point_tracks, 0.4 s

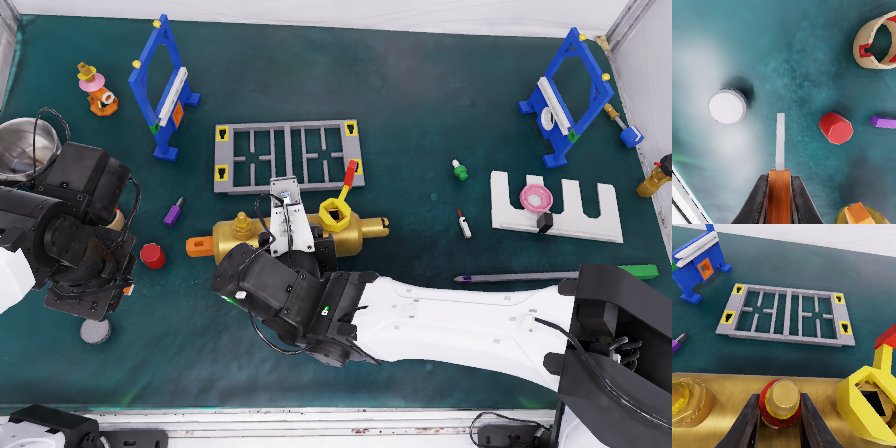R -63 4 676, -15 -55 82, 99 -12 11, 30. L -287 79 642, -14 31 94, 25 -91 33, 13. Camera 724, 5 -44 -90
0: (297.2, 283.8, 0.577)
1: (270.9, 228.8, 0.673)
2: (307.4, 224.5, 0.679)
10: (81.7, 263.2, 0.529)
11: (118.4, 272.7, 0.648)
12: (108.2, 297.4, 0.637)

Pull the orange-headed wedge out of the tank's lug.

0: (297.2, 283.8, 0.577)
1: (281.8, 227.5, 0.675)
2: (296.5, 225.8, 0.677)
10: (105.6, 270.5, 0.586)
11: (104.1, 269.9, 0.694)
12: (95.9, 282.6, 0.687)
